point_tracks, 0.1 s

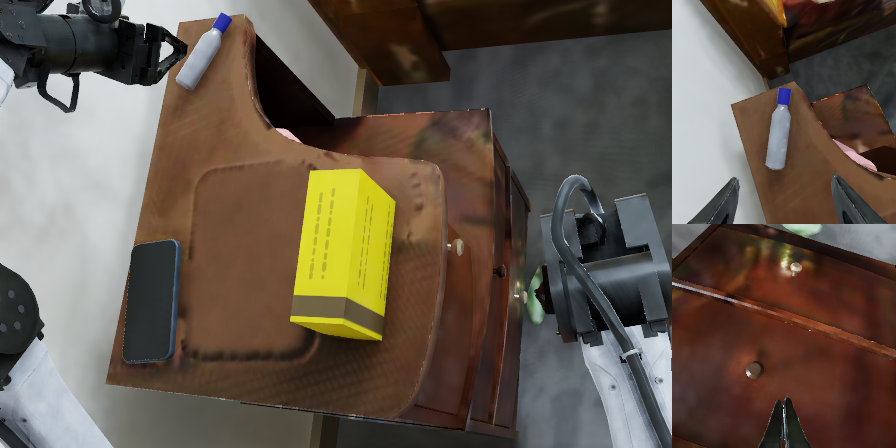R 301 101 1058, -25 6 97, 10 99 -4, 0. L -209 -209 842, 48 -22 85, 85 34 -39, 64. Camera 1196, -39 -29 -87
0: (591.7, 296.1, 0.942)
1: (542.1, 286.5, 1.058)
2: (543.7, 300.2, 1.057)
10: (73.7, 44.5, 0.740)
11: (183.3, 52.2, 0.825)
12: (128.4, 34.4, 0.858)

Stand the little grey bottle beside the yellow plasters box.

0: (593.5, 298.0, 0.941)
1: (545.1, 288.4, 1.058)
2: (546.7, 302.1, 1.057)
10: (86.8, 44.4, 0.766)
11: (193.0, 50.8, 0.849)
12: (141.2, 32.0, 0.882)
